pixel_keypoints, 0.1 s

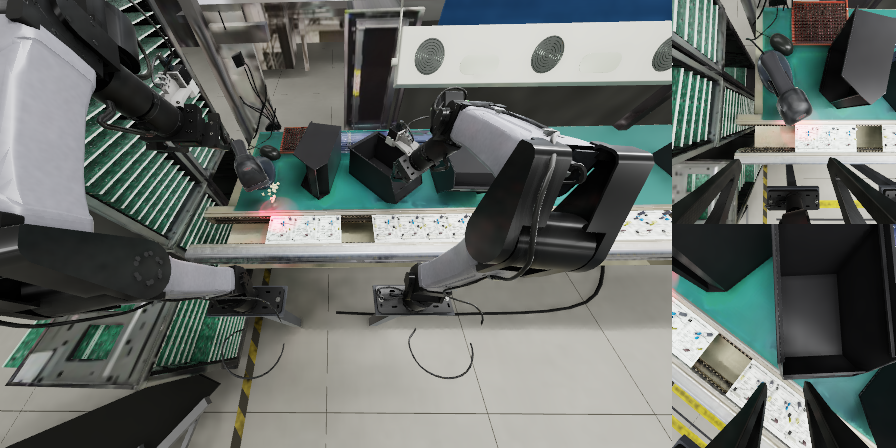R 193 -152 584, -27 15 95, 79 -53 30, 40. L -294 -175 425, 3 6 100, 100 -2 -2, 92. Camera 565, -2 -52 -85

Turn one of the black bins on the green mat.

R589397503555432501565420499
